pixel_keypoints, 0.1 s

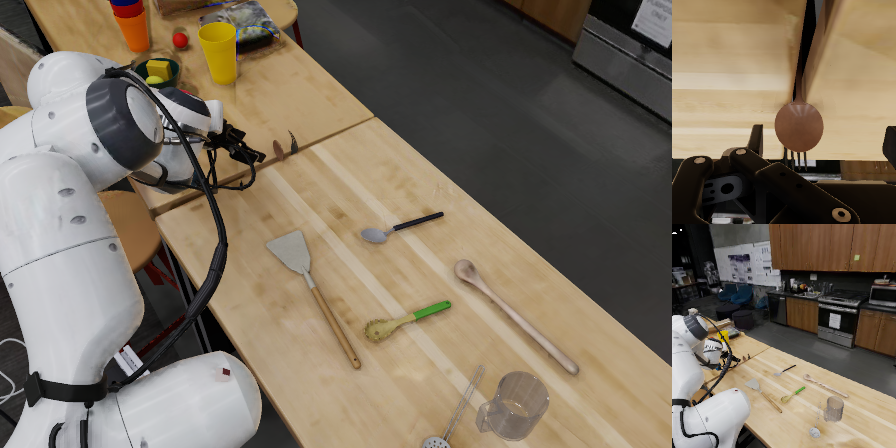R -185 -171 1301, 59 15 80, -57 -63 53, 89. Camera 919, 0 -66 -75

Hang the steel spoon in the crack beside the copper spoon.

R383358458433406470402370467
